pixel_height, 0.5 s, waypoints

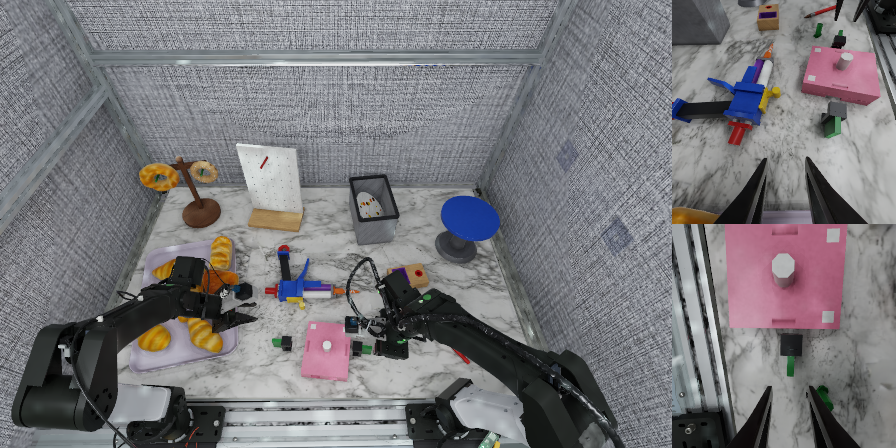R 99 810 283, -36 93 3, 8 0 100, 36. L -212 803 362, 75 64 17, 18 5 -98, 36. Camera 878, 0 78 63, 100 0 0

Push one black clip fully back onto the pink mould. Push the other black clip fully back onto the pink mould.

R377344068500500501501 L258331064493519512499
